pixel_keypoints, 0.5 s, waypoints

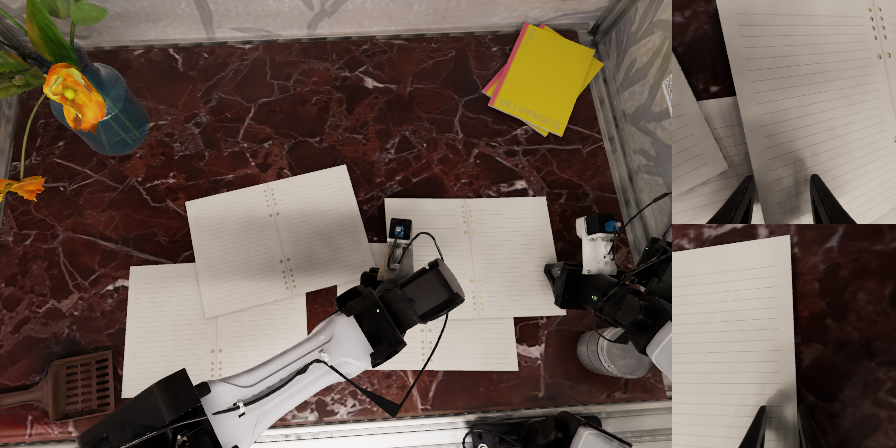R 374 79 756, -16 -24 96, 98 5 17, 24. L 106 95 728, 26 -15 95, 97 9 -24, 41. Camera 758, 2 -28 -96

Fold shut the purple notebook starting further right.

R765614503700573500719573502 L570644464600581456564582461
